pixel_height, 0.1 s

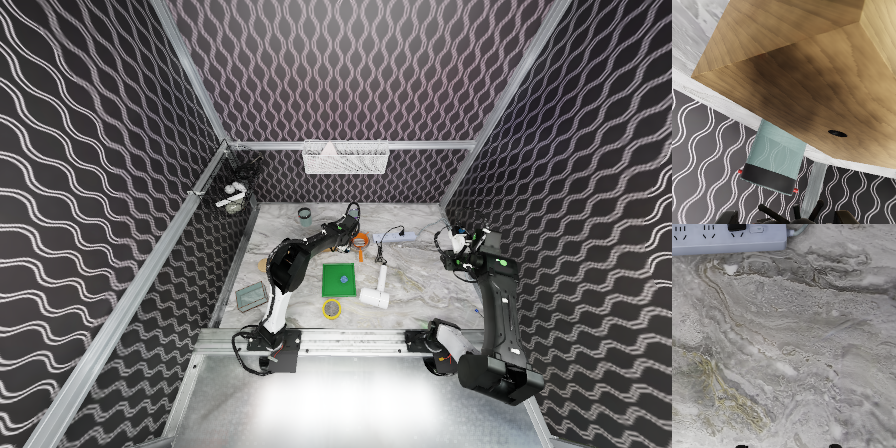R 411 660 364, 1 82 57, 100 -1 0, 36. L -53 786 571, -39 66 64, -64 31 -71, 45. Camera 887, -1 78 63, 100 1 0

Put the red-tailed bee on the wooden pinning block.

R448258227500500500500 L326234094490510529499
